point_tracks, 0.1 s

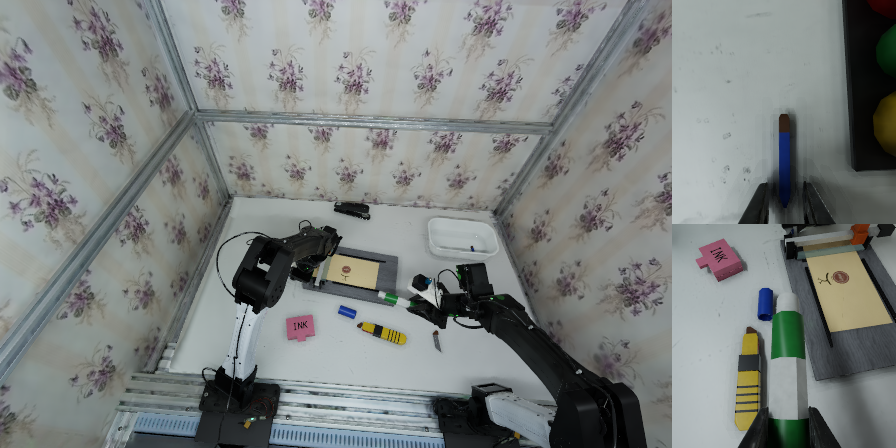R 214 227 803, -71 19 68, 39 -70 60, 24. L -142 174 999, -48 47 74, 23 -75 62, 24. Camera 889, 1 -65 -76
0: (455.7, 305.7, 0.722)
1: (411.2, 312.6, 0.790)
2: (414.7, 298.9, 0.816)
10: (309.1, 261.4, 0.910)
11: (296.9, 268.9, 1.013)
12: (292.9, 279.7, 0.986)

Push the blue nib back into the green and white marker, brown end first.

0: (455.8, 305.6, 0.722)
1: (411.7, 310.9, 0.793)
2: (414.4, 300.4, 0.813)
10: (308.5, 261.9, 0.913)
11: (295.8, 270.2, 1.013)
12: (292.3, 279.5, 0.989)
